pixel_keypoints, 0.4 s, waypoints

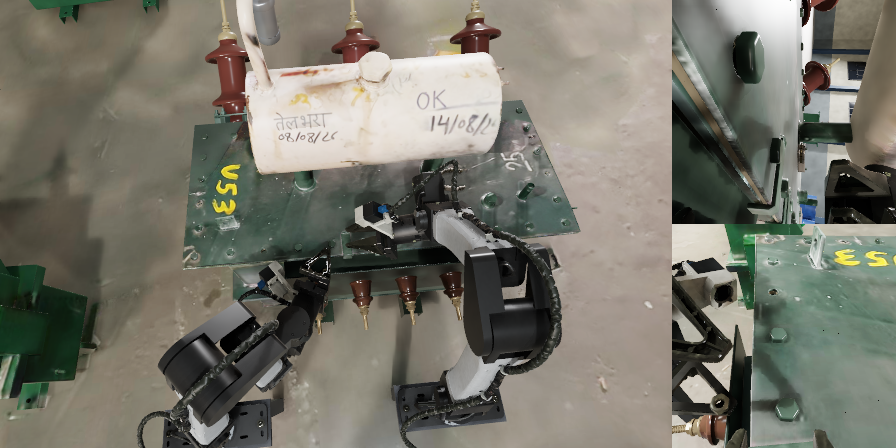R 33 28 804, -93 15 32, 0 -91 42, 33. L -24 85 814, 36 -77 52, 6 -54 -84, 89. Camera 803, -1 -38 -92

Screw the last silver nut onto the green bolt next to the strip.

R568505525513540518512503523 L470635502491539500489576506
